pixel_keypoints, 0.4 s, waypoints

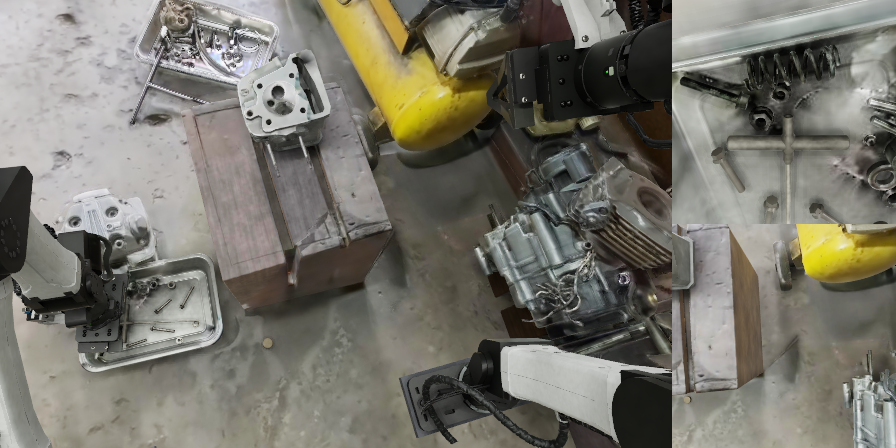R 208 -139 509, -25 -12 96, 96 -19 22, 94. L -403 172 893, -13 34 93, -5 -94 34, 85. Camera 1025, 13 -35 -93

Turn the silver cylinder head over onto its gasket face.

R794269500 L219583310264507320263612373
